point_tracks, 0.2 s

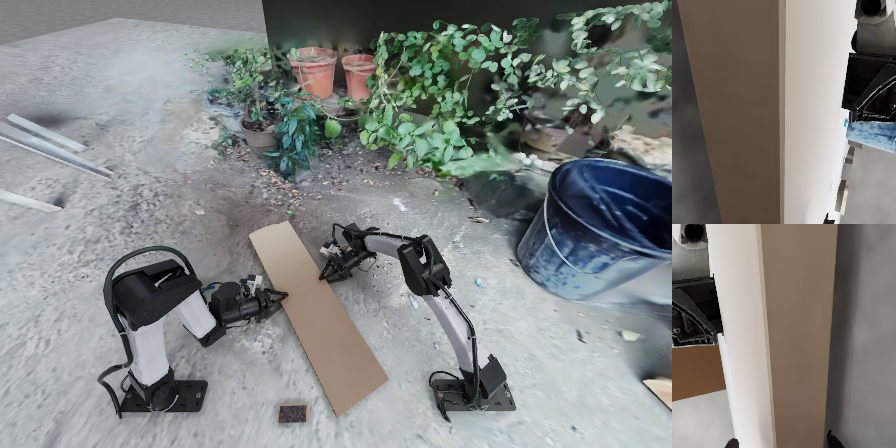R -41 190 902, -82 57 -7, 29 51 81, 36. L -172 244 849, 81 -9 58, 32 -76 -56, 36. Camera 823, 2 -67 -74
0: (352.5, 258.8, 0.911)
1: (321.4, 276.2, 0.880)
2: (326.7, 281.8, 0.925)
10: (245.5, 309.7, 0.779)
11: (284.8, 294.1, 0.833)
12: (281.3, 304.5, 0.864)

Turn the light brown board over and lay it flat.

0: (352.2, 258.5, 0.910)
1: (321.1, 276.0, 0.879)
2: (326.3, 281.5, 0.923)
10: (245.5, 309.7, 0.779)
11: (284.7, 294.2, 0.833)
12: (281.3, 304.4, 0.864)
